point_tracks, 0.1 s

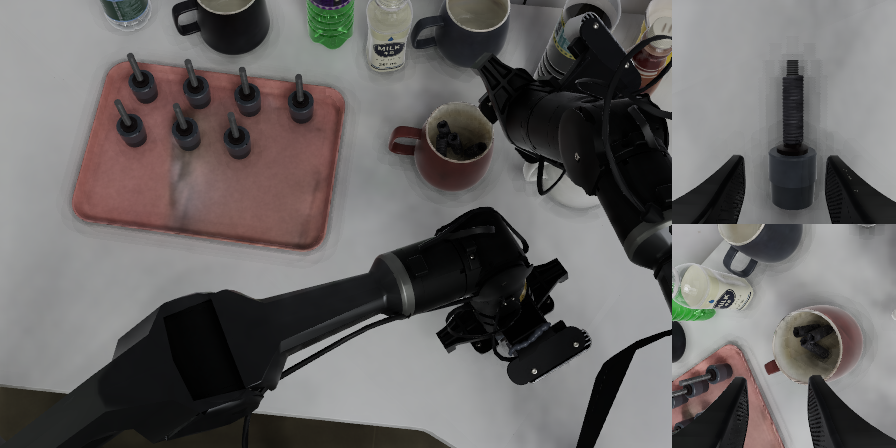R 166 -114 826, -18 -23 96, 69 66 29, 30. L 189 112 913, 28 39 88, -84 54 3, 43. Camera 950, 0 -34 -94
0: (556.3, 123.4, 0.712)
1: (488.0, 91.2, 0.819)
2: (520.0, 126.6, 0.834)
10: (497.7, 291.4, 0.807)
11: (484.8, 341.9, 0.914)
12: (533.8, 311.2, 0.912)

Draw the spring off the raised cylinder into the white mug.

0: (556.4, 123.5, 0.712)
1: (488.4, 91.7, 0.819)
2: (519.7, 126.4, 0.834)
10: (499.4, 296.1, 0.810)
11: (485.0, 343.1, 0.918)
12: (533.6, 312.7, 0.916)
